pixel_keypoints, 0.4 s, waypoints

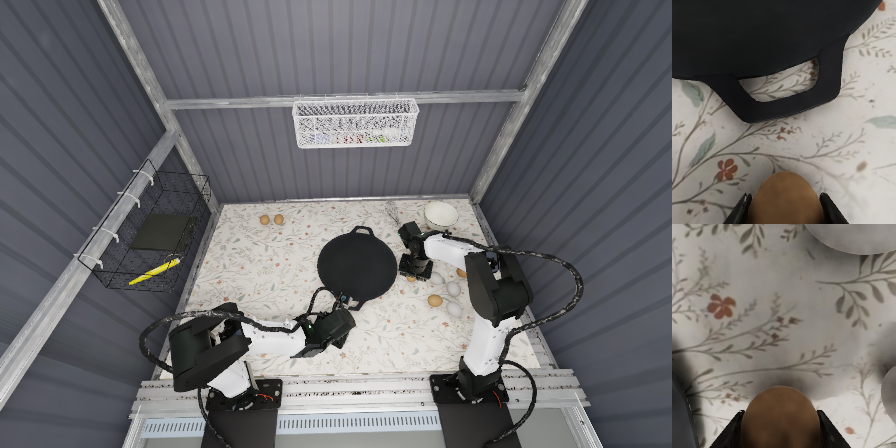R 268 182 972, 9 53 85, 94 25 -25, 41. L 9 313 870, 30 10 95, 87 37 -32, 41. Camera 890, -2 -64 -77

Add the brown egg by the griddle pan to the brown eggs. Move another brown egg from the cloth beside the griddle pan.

R582553486569571486584577488 L489658481509650485494638482
